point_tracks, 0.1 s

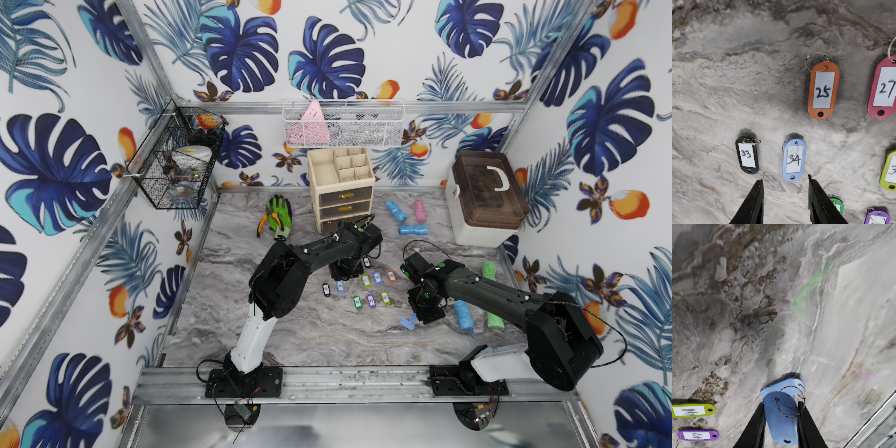R 251 274 846, 0 62 78, 33 74 -59, 23. L 14 171 920, -19 52 83, 96 -9 28, 33. Camera 892, 0 -62 -79
0: (429.3, 298.0, 0.752)
1: (415.4, 308.1, 0.859)
2: (422.6, 321.4, 0.833)
10: (348.7, 260.8, 0.821)
11: (347.9, 274.9, 0.927)
12: (332.6, 277.1, 0.913)

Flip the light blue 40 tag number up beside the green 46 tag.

0: (429.4, 297.9, 0.750)
1: (416.1, 309.3, 0.854)
2: (421.6, 319.5, 0.834)
10: (348.6, 260.9, 0.820)
11: (347.7, 275.0, 0.927)
12: (332.5, 277.2, 0.913)
